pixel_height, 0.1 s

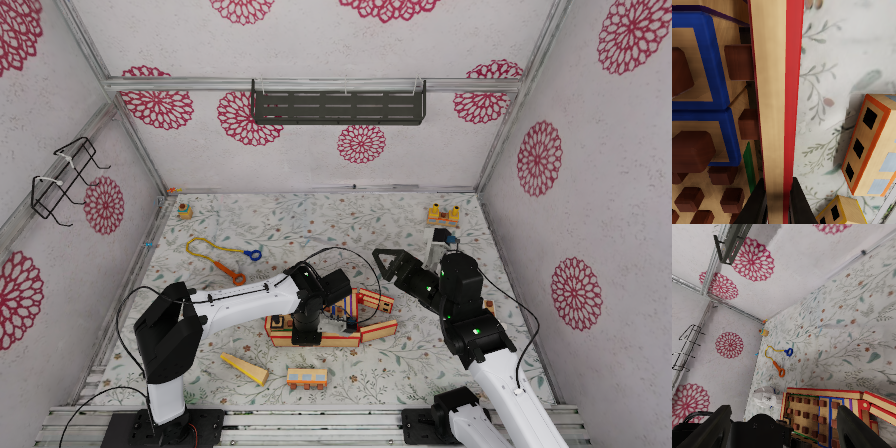R 104 611 400, -57 29 77, 59 79 14, 77. L -80 827 320, -5 100 1, -1 1 -100, 16. Camera 890, -1 77 63, 100 1 0

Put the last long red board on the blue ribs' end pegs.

R389260279500500500501 L308332064502498499484
